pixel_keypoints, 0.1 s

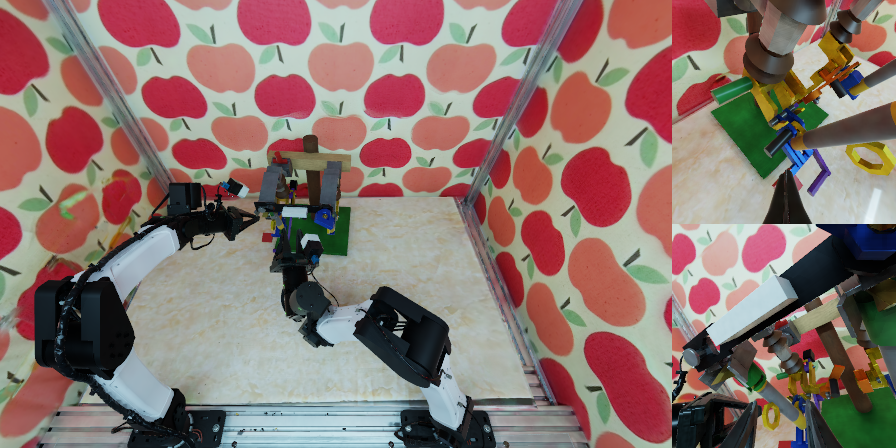R -108 26 684, -14 -91 39, 84 10 53, 36. L -230 -14 785, 71 -9 70, 64 49 -59, 0. Camera 798, 0 -65 -76

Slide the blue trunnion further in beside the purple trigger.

R476598460454526476479525473 L382507496423507513420504512
